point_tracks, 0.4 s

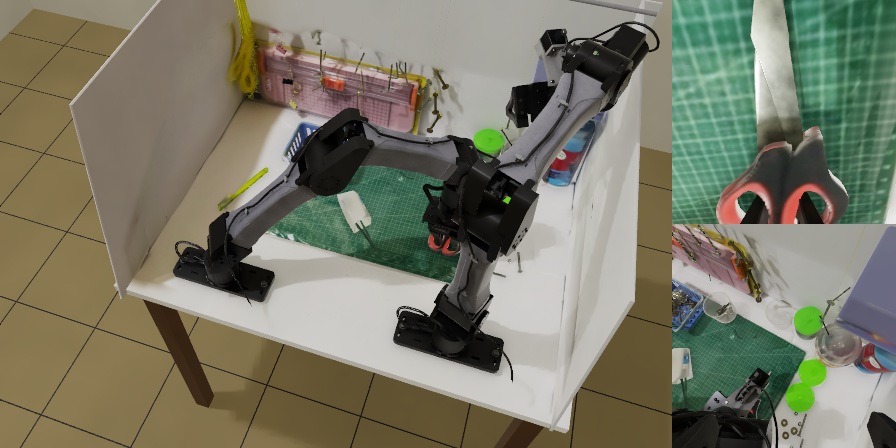R 350 -206 1088, -19 -8 98, 97 -14 18, 92. L 230 34 1295, 1 59 80, 91 32 -25, 19. Camera 1083, 0 -59 -81
0: (574.1, 98.0, 0.970)
1: (505.8, 109.7, 1.078)
2: (564.4, 103.2, 1.098)
10: (454.3, 204.8, 1.198)
11: (455.4, 243.5, 1.290)
12: (437.3, 237.3, 1.300)

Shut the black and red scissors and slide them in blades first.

0: (574.1, 98.0, 0.970)
1: (505.8, 109.7, 1.077)
2: (564.3, 103.1, 1.098)
10: (447.2, 201.2, 1.169)
11: (447.5, 240.0, 1.262)
12: (430.7, 235.4, 1.269)
